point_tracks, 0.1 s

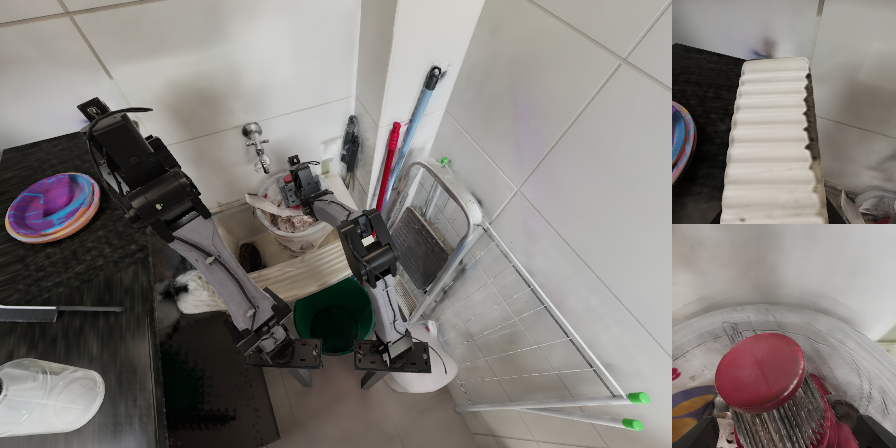R -129 -126 1039, -31 -31 90, 92 -33 21, 82. L -368 -124 567, -59 -40 70, 75 -59 30, 40. Camera 939, 0 -53 -85
0: (305.9, 194.6, 0.931)
1: (283.4, 191.2, 1.028)
2: (312.0, 182.1, 1.050)
10: (146.4, 175.1, 0.483)
11: (151.1, 148.1, 0.576)
12: (120.3, 165.0, 0.558)

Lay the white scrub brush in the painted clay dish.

0: (305.9, 194.6, 0.931)
1: (283.3, 191.2, 1.028)
2: (312.1, 182.1, 1.050)
10: (125.6, 176.8, 0.469)
11: (125.5, 149.2, 0.556)
12: (96.2, 166.2, 0.537)
